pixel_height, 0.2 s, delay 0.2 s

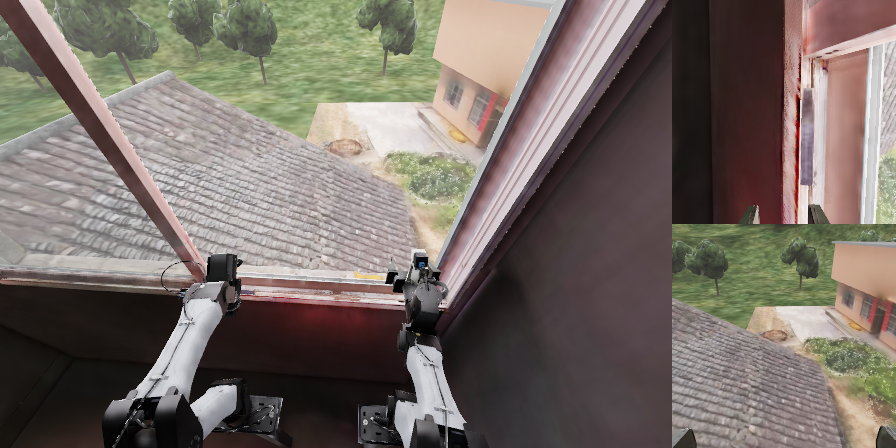R 212 601 440, 7 4 100, 100 -2 -7, 92. L -326 701 378, -32 84 43, 5 -44 90, 26. Camera 841, 0 71 70, 100 0 0

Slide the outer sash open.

R401259238499498503501 L227296148502499500501
